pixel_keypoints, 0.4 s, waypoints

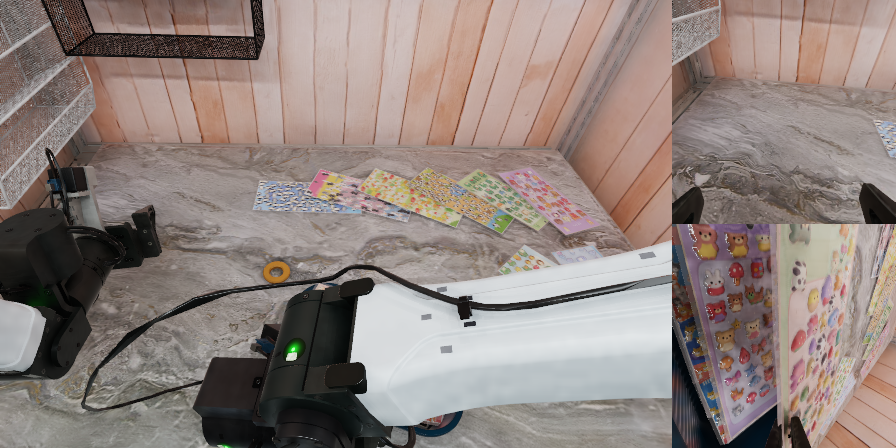R 49 153 443, 25 10 96, 27 -96 3, 5. L -324 -12 579, -12 -55 83, 99 -10 7, 91. Camera 534, 4 -71 -70

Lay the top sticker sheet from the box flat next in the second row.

R529739456545694471550668468 L250565500
